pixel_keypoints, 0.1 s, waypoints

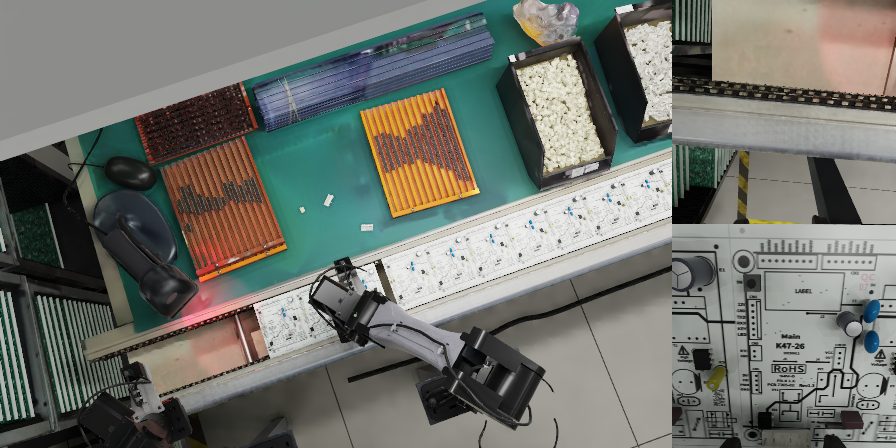R 46 182 1312, -3 12 99, 94 -33 7, 40. L -301 340 1191, -7 4 100, 91 -41 8, 30. Camera 1337, 0 -19 -98

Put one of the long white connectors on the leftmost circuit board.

R527639500510646500536632500 L318813499345776500316795499
